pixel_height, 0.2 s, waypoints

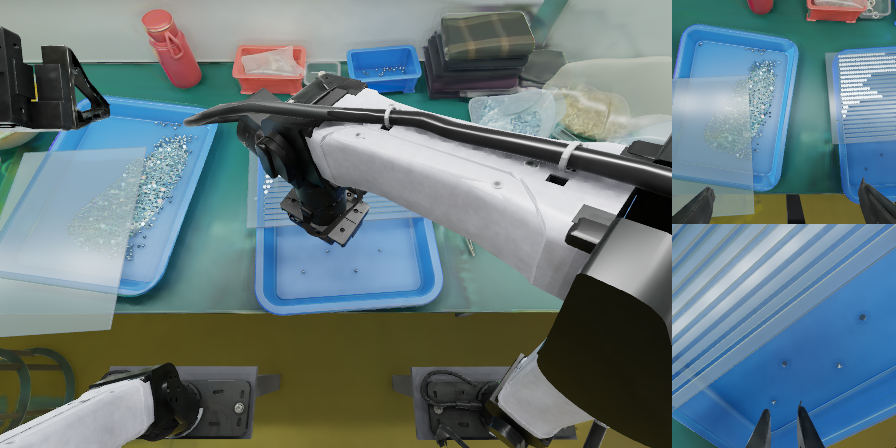R -14 466 196, 4 100 4, 84 -1 -55, 15. L -274 240 226, 0 87 49, 100 -1 1, 92. Camera 552, 0 91 40, 100 0 0

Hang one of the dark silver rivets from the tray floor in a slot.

R328234071498505501501
